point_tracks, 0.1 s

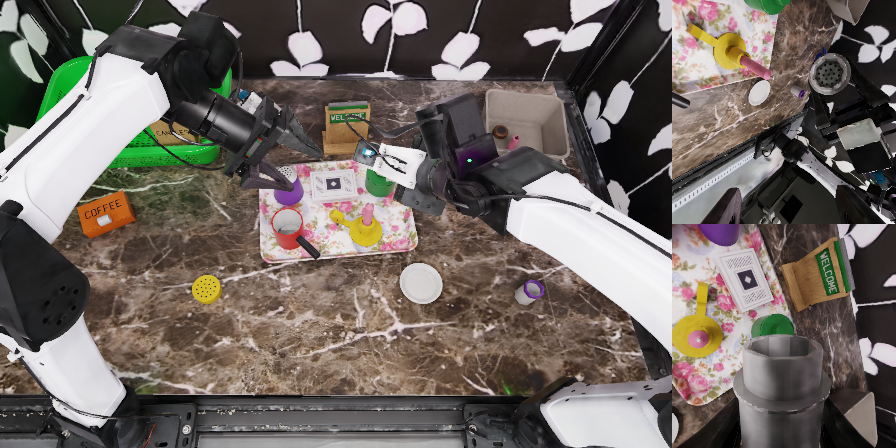R 117 -85 655, -21 -19 96, 31 -94 -12, 49. L -52 -80 579, 78 41 48, 63 -60 -50, 65. Camera 719, 1 -45 -89
0: (444.2, 177.0, 0.540)
1: (402.2, 191.5, 0.659)
2: (416.7, 150.2, 0.651)
10: (222.0, 122.1, 0.521)
11: (317.4, 146.4, 0.558)
12: (282.4, 186.4, 0.600)

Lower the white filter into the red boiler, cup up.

0: (426.2, 188.6, 0.526)
1: (374.0, 190.0, 0.635)
2: (389.5, 156.6, 0.629)
10: (226.5, 125.6, 0.533)
11: (320.5, 148.4, 0.565)
12: (286.4, 189.4, 0.608)
